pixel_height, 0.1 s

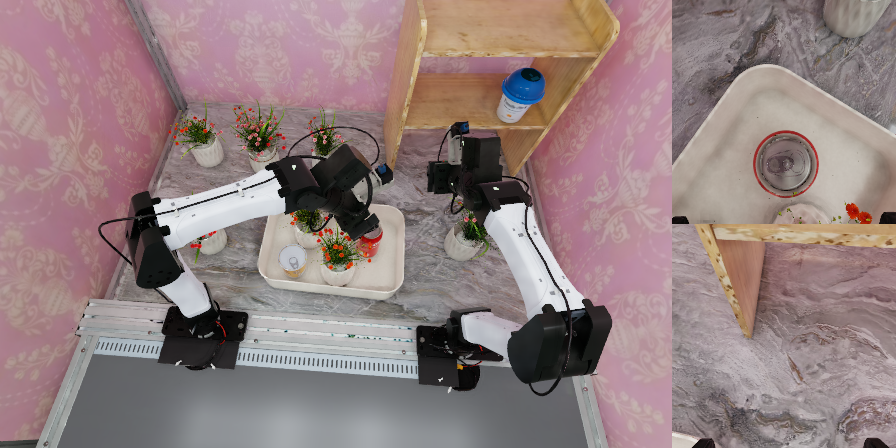R 260 664 518, -7 64 76, 100 0 9, 66. L 70 680 412, 53 80 27, 46 0 -89, 86. Camera 902, 1 87 49, 100 -1 0

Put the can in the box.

R444170238500500500501 L354211245497499505501
